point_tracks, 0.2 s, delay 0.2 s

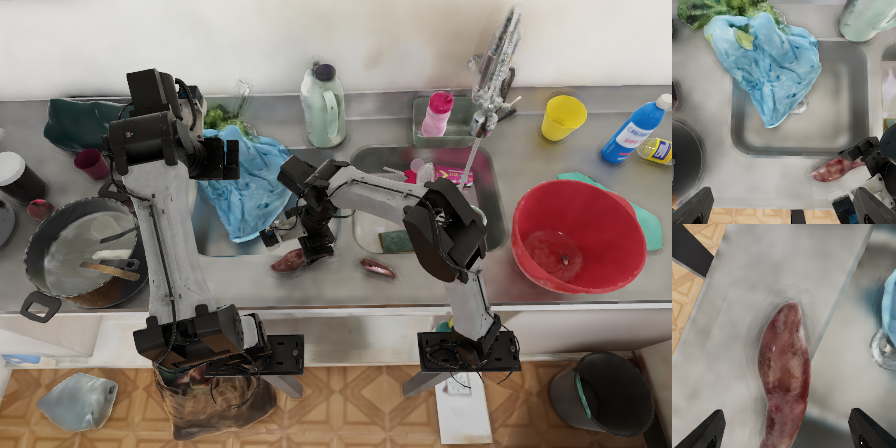R -78 51 911, -31 58 75, -43 -79 43, 82. L -231 -107 716, -1 -4 100, 100 -2 0, 95. Camera 1037, -2 -47 -89
0: (316.6, 214.9, 0.821)
1: (311.2, 264.9, 0.889)
2: (293.4, 228.5, 0.934)
10: (182.6, 155.5, 0.596)
11: (239.8, 164.0, 0.716)
12: (176.1, 165.2, 0.716)

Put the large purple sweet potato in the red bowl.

0: (315.5, 224.7, 0.854)
1: (311.1, 272.0, 0.922)
2: (293.6, 237.6, 0.966)
10: (182.6, 155.5, 0.596)
11: (239.7, 164.0, 0.716)
12: (176.0, 165.1, 0.716)
